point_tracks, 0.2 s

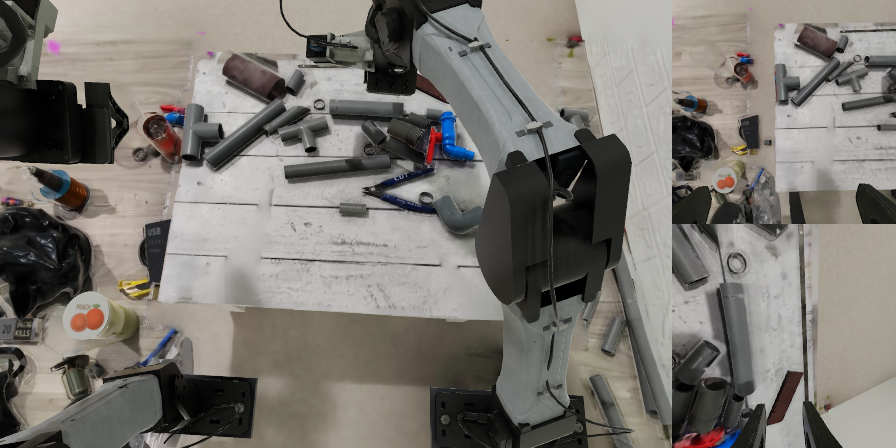R 69 -233 704, -8 -12 99, 6 -99 -11, 26. L -258 -101 467, 7 -20 98, 100 5 -6, 92. Camera 727, -4 -29 -96
0: (399.6, 47.1, 0.585)
1: (381.2, 83.2, 0.707)
2: (383.5, 51.5, 0.702)
10: (-24.2, 120.2, 0.350)
11: (130.0, 123.7, 0.463)
12: (20.4, 119.3, 0.470)

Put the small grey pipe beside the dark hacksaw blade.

0: (400.0, 66.9, 0.564)
1: (374.4, 104.8, 0.683)
2: (377.7, 72.1, 0.681)
10: (-24.3, 120.2, 0.350)
11: (130.0, 123.6, 0.463)
12: (20.4, 119.2, 0.470)
